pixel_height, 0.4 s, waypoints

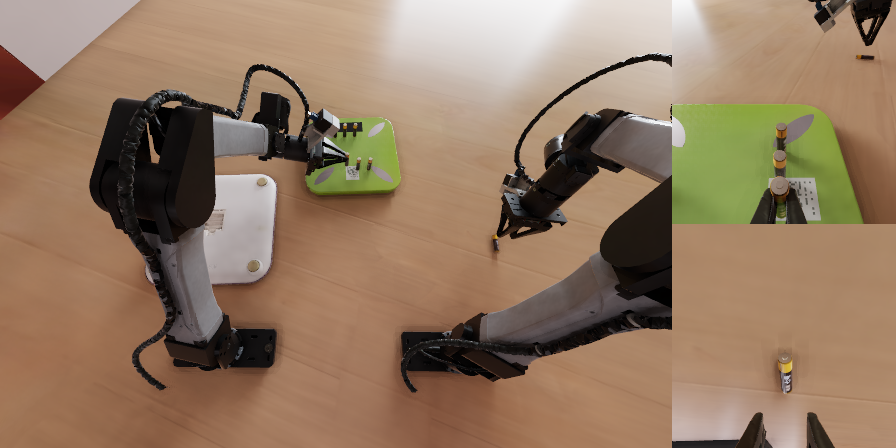R 390 505 184, -5 95 -29, 99 1 -15, 27. L 14 477 377, 95 30 2, 3 -2 -100, 9. Camera 556, 0 92 38, 100 0 0

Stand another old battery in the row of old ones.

R500237019503498498501 L343160061500500500491
